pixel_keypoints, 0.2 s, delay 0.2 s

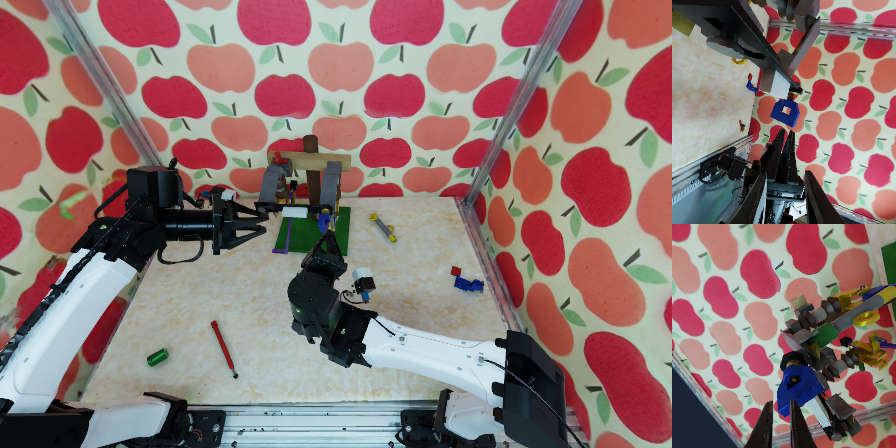R -17 29 578, 15 -76 63, -45 52 73, 13. L -152 0 558, 90 -1 43, 27 -77 -58, 29. Camera 798, 0 -65 -76

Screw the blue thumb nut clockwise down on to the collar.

R480603502498507468482539538 L357501500426487503423512497
